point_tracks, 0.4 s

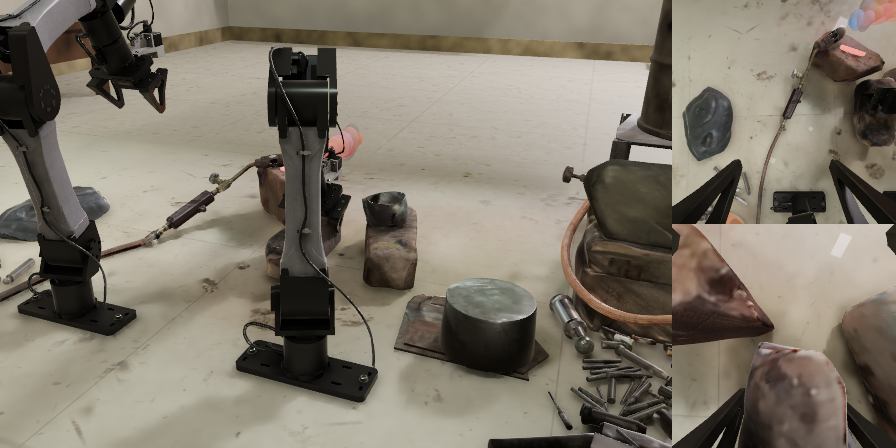R -35 -5 1271, 11 65 75, 92 22 -33, 82. L -372 -229 1183, 17 65 74, 92 16 -35, 92. Camera 549, 0 -92 -39
0: (310.2, 179.9, 1.181)
1: (296.0, 216.3, 1.288)
2: (341.7, 227.0, 1.254)
10: (111.9, 49.2, 1.094)
11: (164.0, 106.2, 1.164)
12: (116.1, 100.6, 1.203)

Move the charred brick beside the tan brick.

0: (309.7, 191.1, 1.193)
1: (303.1, 230.5, 1.289)
2: (330.3, 237.5, 1.268)
10: (111.9, 49.1, 1.094)
11: (164.0, 106.2, 1.163)
12: (116.1, 100.6, 1.203)
